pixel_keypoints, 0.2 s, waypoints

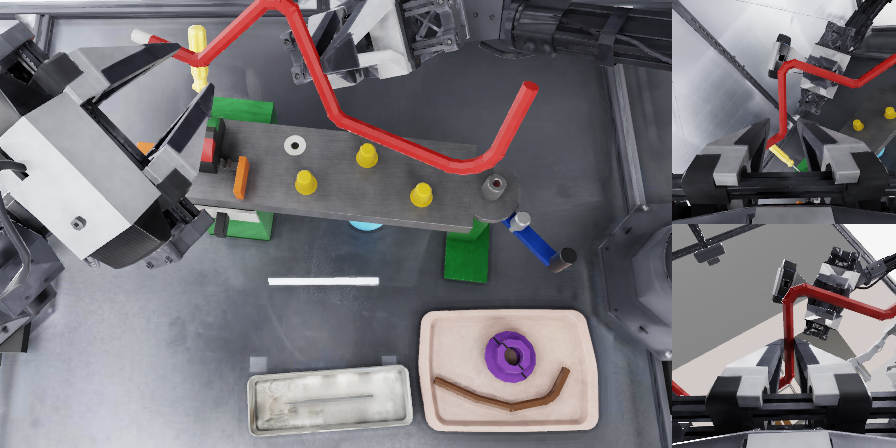R -10 -117 427, -44 45 -77, -85 6 52, 10. L -100 -96 390, 49 -69 54, 62 71 34, 28. Camera 794, -1 -29 -96

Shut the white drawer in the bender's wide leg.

R549208500498254506474262495 L213457501377323502321229500
